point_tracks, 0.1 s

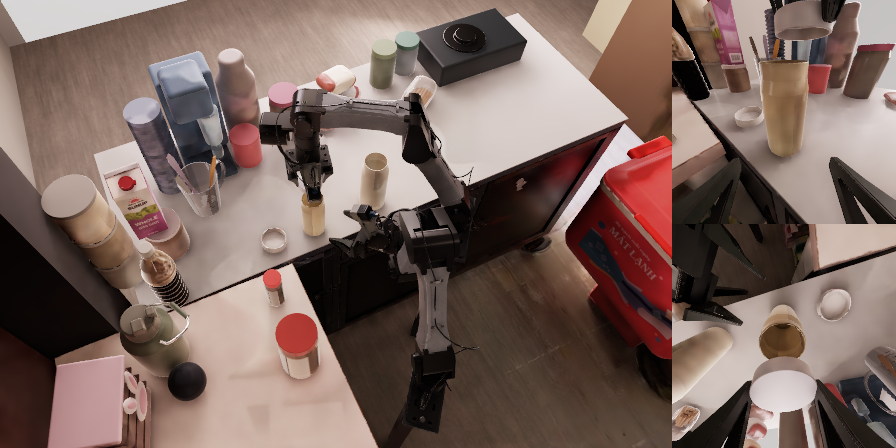R -65 -108 1284, 0 54 84, -98 15 -10, 61. L 13 7 1359, -90 -29 31, 42 -76 49, 91. Camera 1209, 0 -53 -85
0: (307.5, 148.2, 1.182)
1: (325.9, 177.9, 1.288)
2: (293.4, 182.5, 1.280)
10: (383.6, 240.6, 1.321)
11: (349.4, 210.8, 1.386)
12: (331.9, 243.3, 1.332)

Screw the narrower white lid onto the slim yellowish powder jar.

0: (307.7, 149.4, 1.183)
1: (325.9, 178.0, 1.289)
2: (295.6, 184.0, 1.281)
10: (383.9, 239.7, 1.328)
11: (348.2, 210.9, 1.390)
12: (332.4, 244.1, 1.333)
